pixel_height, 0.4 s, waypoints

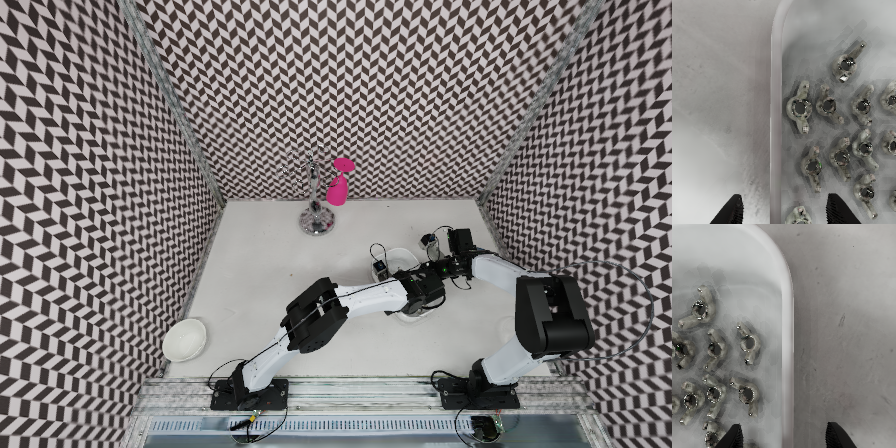R 290 826 463, -38 85 35, 87 21 44, 46. L 162 822 383, -7 85 52, 88 -19 43, 46. Camera 885, -1 78 63, 100 1 0

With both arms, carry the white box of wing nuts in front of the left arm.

R423274046500503498492 L386293048500500501492
